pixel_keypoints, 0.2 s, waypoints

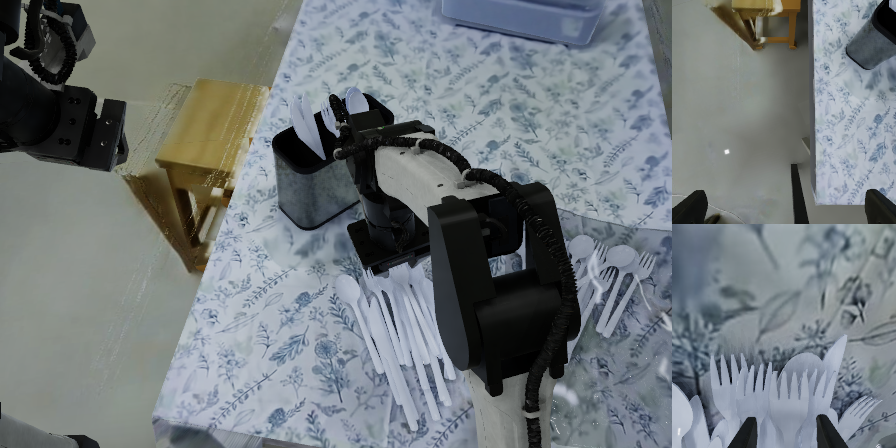R 83 56 906, 15 53 84, 94 -35 6, 34. L -265 -80 676, 7 18 98, 98 15 -10, 94. Camera 777, 0 -63 -78

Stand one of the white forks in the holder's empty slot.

R557495509543574508577556509
